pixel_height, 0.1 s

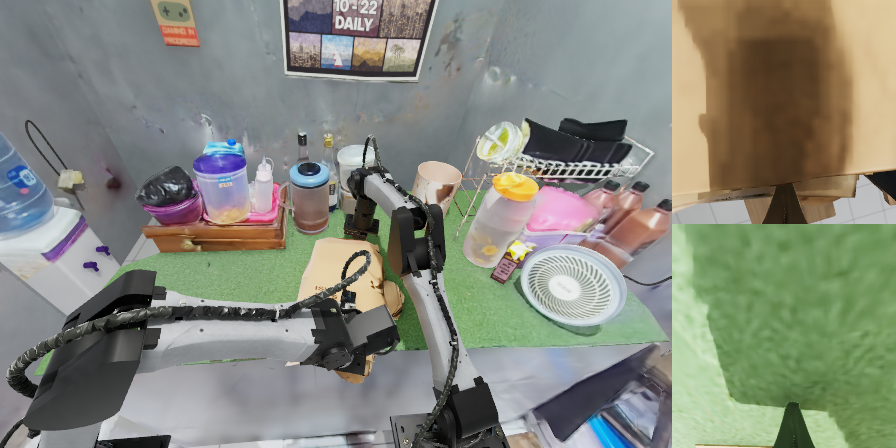R 92 619 587, -6 100 -2, 98 5 -18, 0. L 37 593 241, 12 93 34, 98 -6 -20, 0. Camera 637, 3 67 74, 100 -4 0

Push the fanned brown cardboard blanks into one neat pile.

R358243022501500500500 L339352041501499503500
